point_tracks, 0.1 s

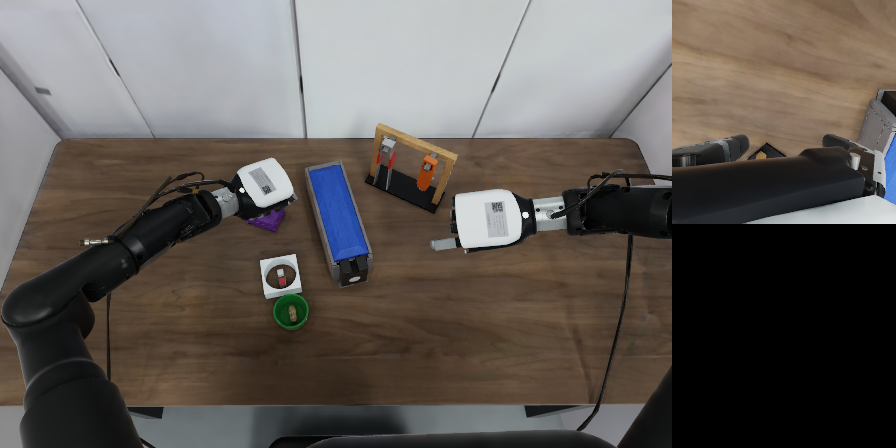R 214 26 766, -5 31 95, -97 23 -13, 65, tips -50 115 172, -46 198 168, -39 123 101, -55 122 97, -76 121 92. L -130 -29 894, -8 33 94, 91 -36 21, 6, tips 26 144 171, 25 166 170, 27 120 107, 46 120 106, 66 124 106. Camera 828, 0 -47 -88
0: (484.4, 216.2, 0.652)
1: (481.7, 233.3, 0.772)
2: (436.1, 244.7, 0.761)
3: (-0.050, 0.115, 0.172)
4: (-0.046, 0.198, 0.168)
5: (-0.039, 0.123, 0.101)
6: (-0.055, 0.122, 0.097)
7: (-0.076, 0.121, 0.092)
10: (268.4, 185.0, 0.782)
11: (278.2, 207.3, 0.897)
12: (266.1, 211.9, 0.892)
13: (0.026, 0.144, 0.171)
14: (0.025, 0.166, 0.170)
15: (0.027, 0.120, 0.107)
16: (0.046, 0.120, 0.106)
17: (0.066, 0.124, 0.106)

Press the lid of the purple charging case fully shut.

0: (484.4, 216.1, 0.653)
1: (483.8, 232.7, 0.772)
2: (434.1, 245.2, 0.761)
3: (-0.050, 0.116, 0.172)
4: (-0.046, 0.197, 0.168)
10: (267.8, 184.0, 0.781)
11: (277.3, 206.2, 0.897)
12: (266.4, 210.4, 0.892)
